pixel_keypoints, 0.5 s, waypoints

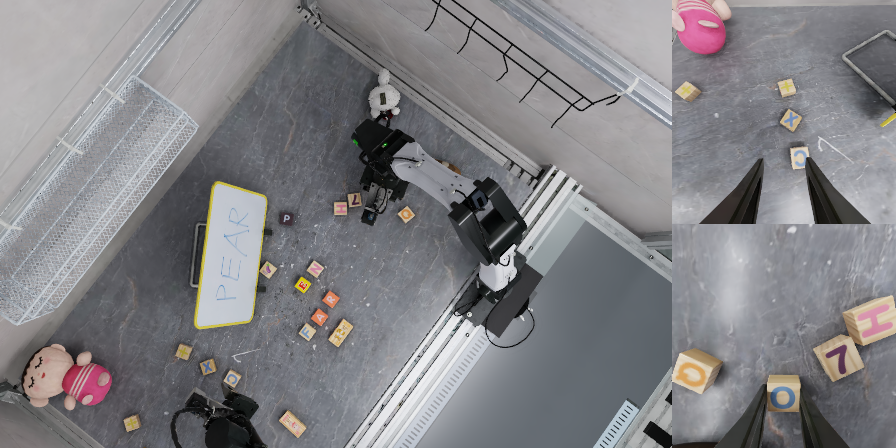R 103 -74 1203, -9 32 94, -93 -38 4, 32. L -254 375 1103, -52 -34 78, 61 -79 6, 45. Camera 1210, 0 -8 -100

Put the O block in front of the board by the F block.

R552422498546455499539451498 L405810500392740500376772500
